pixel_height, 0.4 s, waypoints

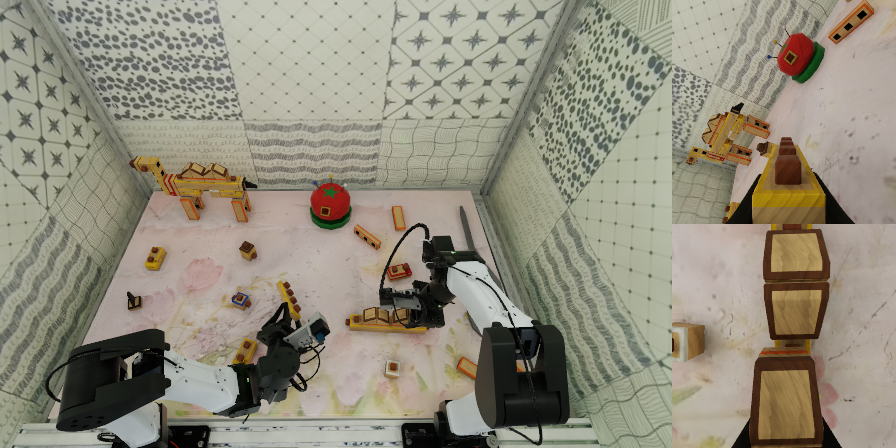R 181 794 354, -28 96 0, 6 2 100, 30. L -113 753 355, 6 15 99, 53 83 -16, 31. Camera 869, 0 77 63, 100 0 0

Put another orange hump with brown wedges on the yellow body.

R409316070503500500470 L289310116500500500469
